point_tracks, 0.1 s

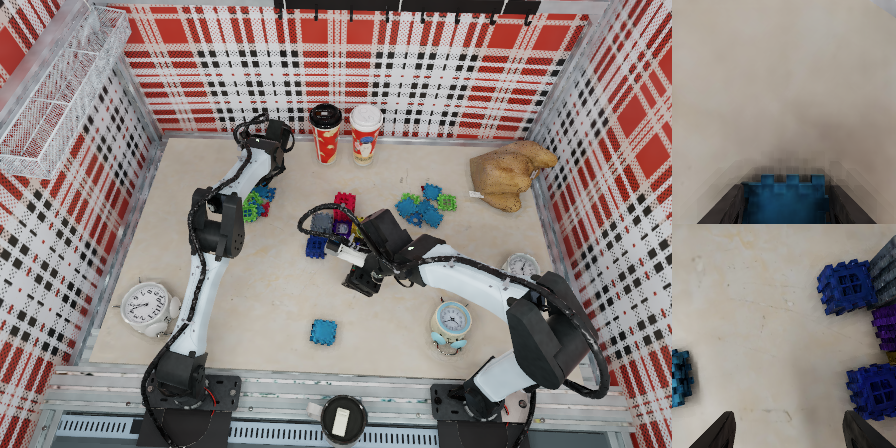R 35 108 937, -51 24 83, 37 -81 46, 64. L -223 -148 1203, -35 5 93, 79 -51 33, 49. Camera 942, 0 -55 -84
0: (383.4, 263.0, 0.837)
1: (344.9, 287.9, 0.918)
2: (357.9, 255.8, 0.956)
10: (267.4, 165.4, 1.091)
11: (269.2, 167.6, 1.215)
12: (249.1, 178.7, 1.192)

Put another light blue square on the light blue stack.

0: (399.3, 239.5, 0.835)
1: (361.1, 256.7, 0.931)
2: (382.1, 229.0, 0.958)
10: (267.1, 163.2, 1.083)
11: (267.6, 166.7, 1.205)
12: (250.8, 175.9, 1.186)
